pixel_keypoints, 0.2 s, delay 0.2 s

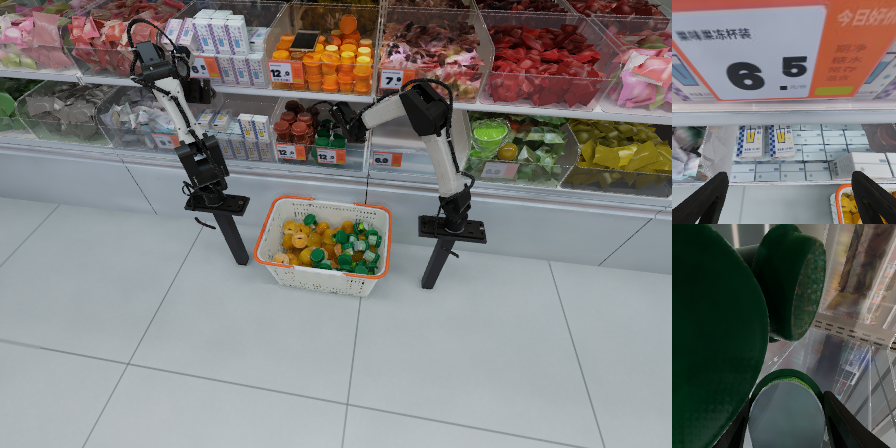R 94 -378 1233, 24 -35 91, 0 -93 -36, 58. L -432 -415 994, 15 -29 94, 99 12 -12, 94. Camera 1198, -1 -63 -78

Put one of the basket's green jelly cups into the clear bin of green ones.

R518360508523375509524338504 L340298500
